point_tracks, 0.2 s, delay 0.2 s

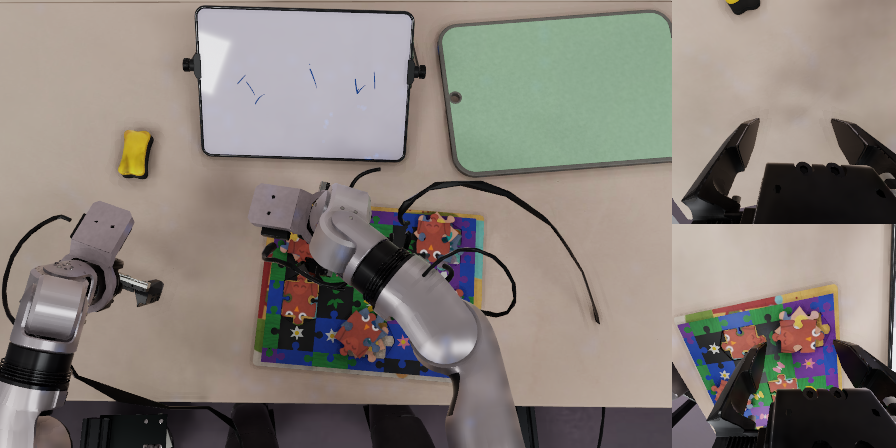R -33 19 846, -27 18 95, 22 -94 24, 79. L -271 66 823, 10 -2 99, 94 32 -9, 86. Camera 859, -1 -24 -97
0: (336.0, 221.5, 0.733)
1: (302.8, 273.7, 0.834)
2: (319.9, 203.2, 0.858)
10: (79.3, 285.5, 0.704)
11: (163.9, 288.3, 0.818)
12: (88.8, 261.3, 0.828)

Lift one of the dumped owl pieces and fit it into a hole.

0: (332.0, 223.3, 0.738)
1: (298.5, 275.1, 0.839)
2: (316.9, 204.5, 0.863)
10: (79.3, 285.6, 0.704)
11: (163.9, 288.4, 0.819)
12: (88.9, 261.3, 0.828)
